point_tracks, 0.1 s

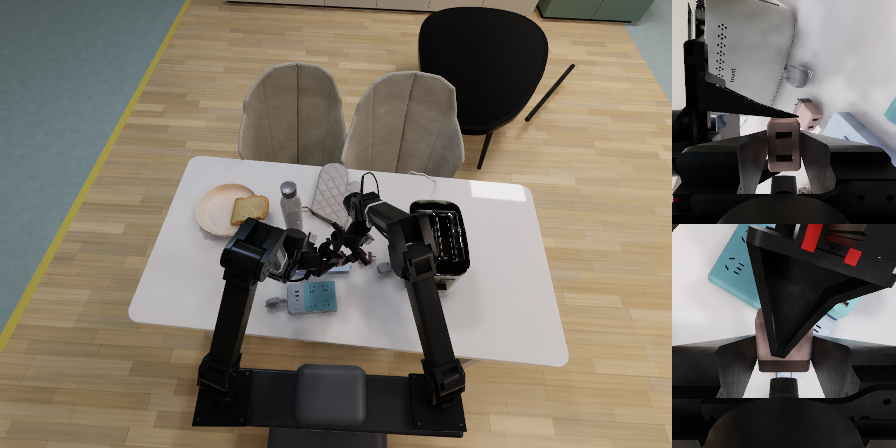R 12 109 1108, -38 68 63, -59 -70 40, 40. L 8 112 1099, 81 4 58, -45 69 57, 26. Camera 1131, 2 -51 -86
0: (355.6, 233.6, 1.032)
1: (345.6, 265.9, 1.096)
2: (334.2, 251.8, 1.120)
10: (305.1, 260.6, 1.029)
11: (335.1, 264.5, 1.112)
12: (341.8, 255.2, 1.086)

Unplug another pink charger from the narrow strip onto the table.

0: (354.9, 232.5, 1.027)
1: (340.9, 260.1, 1.100)
2: (337.1, 255.3, 1.107)
10: (305.1, 260.6, 1.029)
11: (337.0, 261.9, 1.105)
12: (339.9, 257.9, 1.093)
